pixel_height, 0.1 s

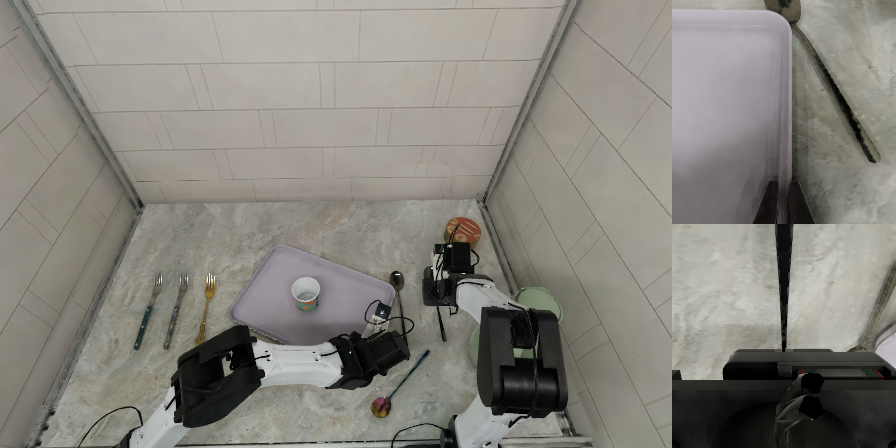R 256 846 487, -2 88 47, -100 -1 -1, 4. L 93 870 366, 26 72 64, 92 2 -40, 8. Camera 889, 0 76 65, 100 0 0

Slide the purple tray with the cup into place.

R435293043500500500496 L373321023501460499496
